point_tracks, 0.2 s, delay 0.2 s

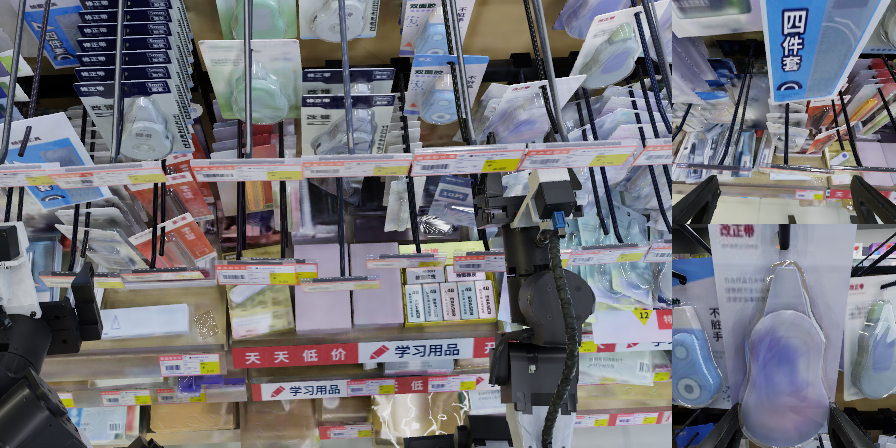R 197 -88 850, -8 -99 8, 100 -8 3, 59. L -311 56 840, -7 -57 82, 100 -7 4, 93. Camera 1213, 0 -36 -93
0: (531.8, 253.3, 0.841)
1: (483.6, 144.5, 0.849)
2: (556.8, 138.7, 0.851)
10: (12.2, 356.2, 0.741)
11: (96.2, 272.8, 0.842)
12: (-12.0, 280.2, 0.837)

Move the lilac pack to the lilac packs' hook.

0: (540.1, 294.1, 0.824)
1: (496.6, 183.2, 0.835)
2: (553.3, 177.8, 0.839)
10: (12.1, 356.3, 0.741)
11: (96.2, 272.8, 0.842)
12: (-12.1, 280.3, 0.837)
